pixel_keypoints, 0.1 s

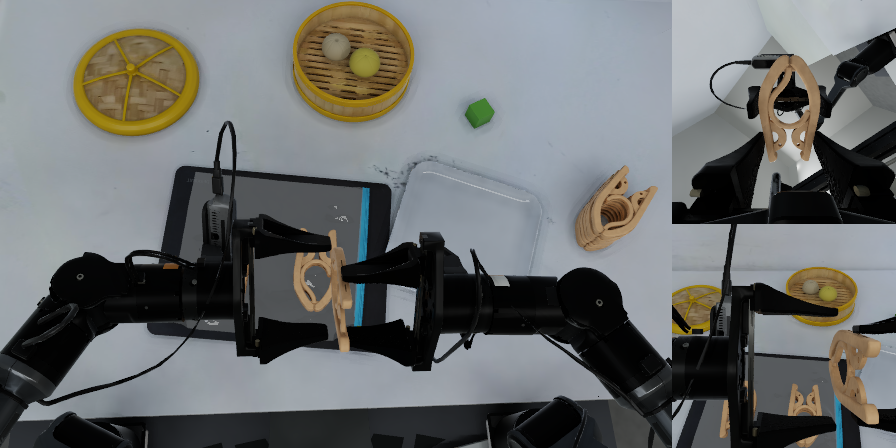R 16 78 558, -100 1 -8, -2 91 41, 63. L -20 65 586, 100 0 10, -4 91 41, 95. Camera 901, 5 -35 -94

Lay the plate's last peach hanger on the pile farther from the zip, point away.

R639617500518568502515672498 L375590506493656509498515515
